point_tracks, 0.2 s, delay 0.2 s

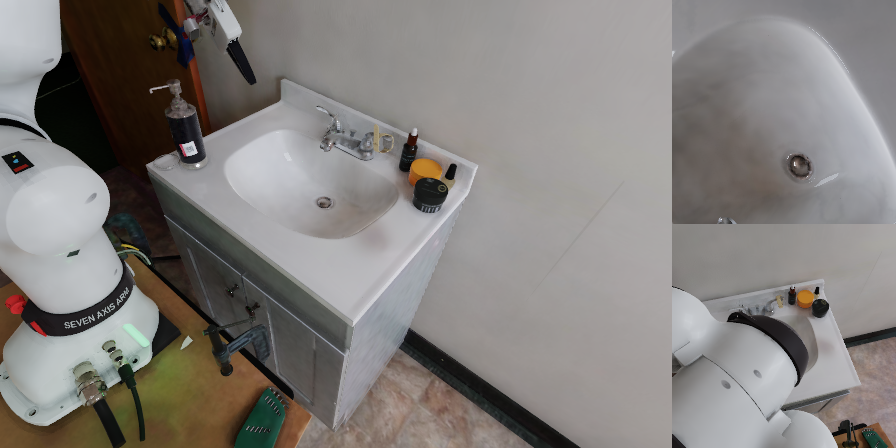R -207 -350 852, 44 81 40, -35 -26 90, 24. Camera 534, 6 -69 -72
0: (221.8, 27.9, 0.805)
1: (251.2, 78.0, 0.833)
2: (248.8, 80.0, 0.872)

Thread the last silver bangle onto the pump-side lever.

0: (195.3, 29.5, 0.793)
1: (225.1, 81.4, 0.826)
2: (225.5, 81.4, 0.865)
